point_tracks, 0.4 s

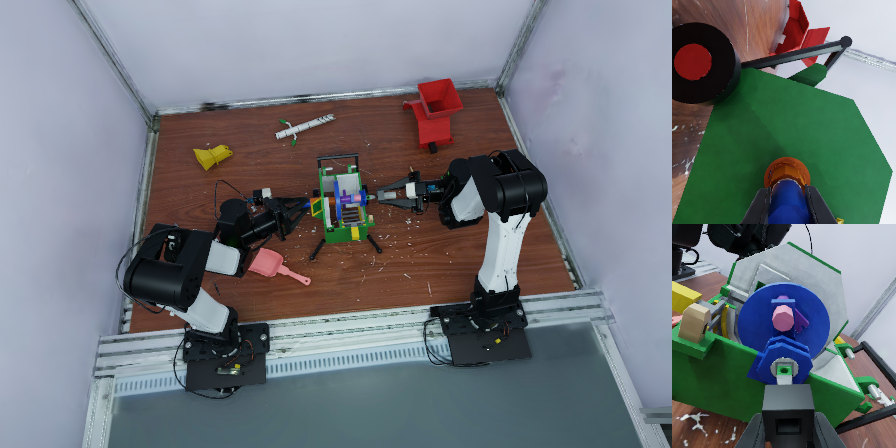R 120 -71 961, -100 8 -1, -8 -100 2, 24. L -81 -47 946, 82 -44 38, -5 -71 -71, 18. Camera 936, -2 -46 -89
0: (431.4, 191.6, 0.962)
1: (384.6, 204.3, 0.961)
2: (383.1, 186.9, 0.962)
10: (259.9, 226.5, 0.900)
11: (302.4, 199.2, 0.932)
12: (304.1, 210.6, 0.959)

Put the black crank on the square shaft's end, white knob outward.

0: (429.4, 192.5, 0.965)
1: (382.2, 200.6, 0.964)
2: (381.5, 192.6, 0.965)
10: (259.9, 226.5, 0.900)
11: (302.8, 202.0, 0.938)
12: (303.7, 208.0, 0.953)
